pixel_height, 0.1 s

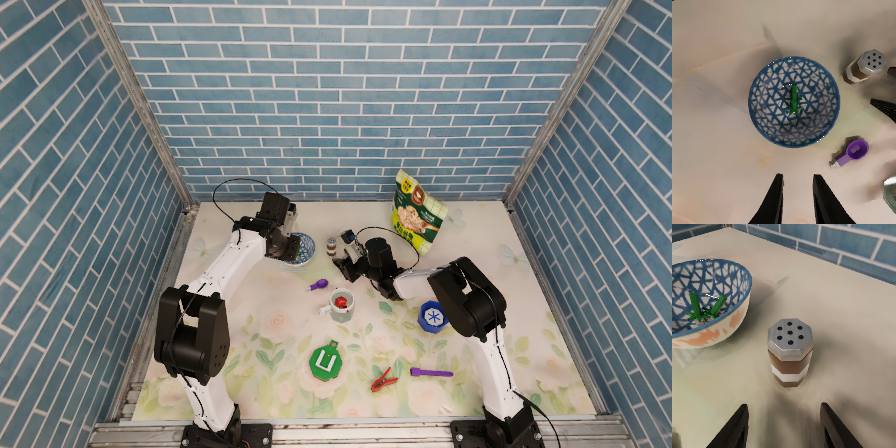R 26 885 594, -64 46 62, 70 1 71, 49. L -128 774 539, 11 89 44, 97 0 -25, 23. Camera 916, 1 77 63, 100 -1 0

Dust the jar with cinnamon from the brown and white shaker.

R342253046505499505500 L286250142500500500501
